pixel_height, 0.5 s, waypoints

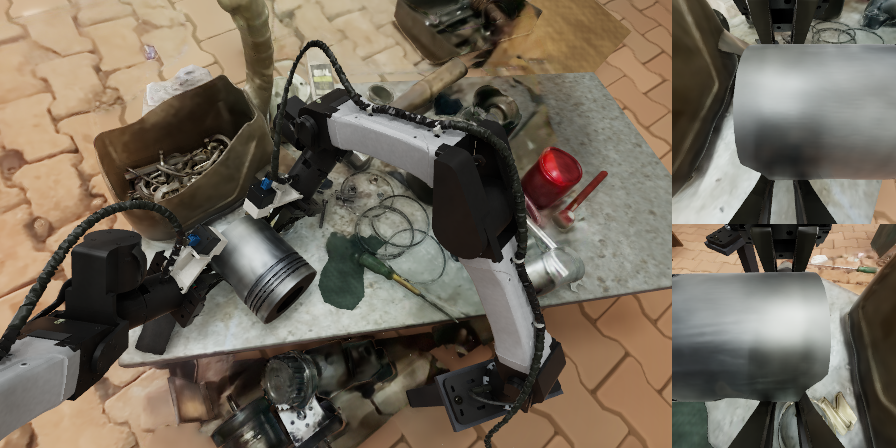R -47 558 290, -51 67 -54, -73 -1 68, 21. L -126 564 207, 53 63 57, 72 1 -69, 20. Camera 623, 11 87 48, 99 -13 0

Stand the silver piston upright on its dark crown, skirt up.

R271208134531494534479 L213255126534493531480
